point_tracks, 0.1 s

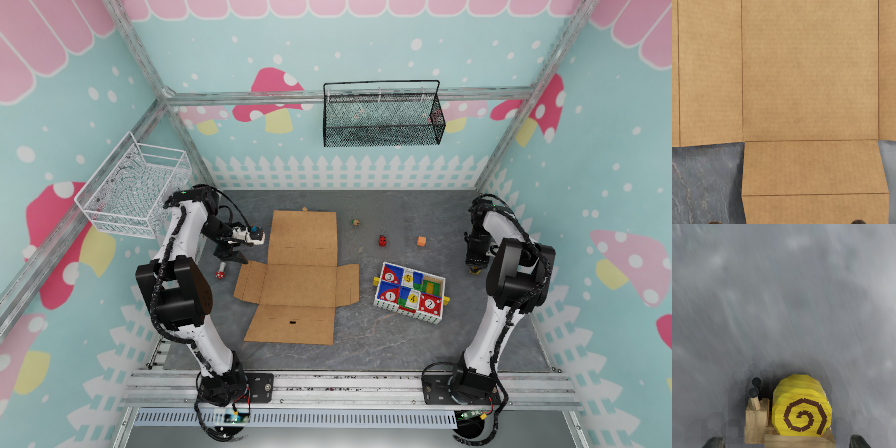R 475 133 945, 23 66 72, -36 74 -57, 57. L -272 88 846, 42 55 72, -6 81 -59, 57. Camera 881, -1 -59 -80
0: (480.2, 241.4, 0.859)
1: (476.1, 253.9, 0.967)
2: (474.5, 272.4, 0.923)
10: (218.1, 231.7, 0.760)
11: (243.5, 263.9, 0.823)
12: (249.9, 242.1, 0.868)

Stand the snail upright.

0: (494.0, 237.7, 0.820)
1: (476.7, 247.8, 0.939)
2: (476.0, 267.4, 0.896)
10: (218.0, 231.6, 0.760)
11: (243.5, 263.6, 0.823)
12: (249.8, 242.1, 0.868)
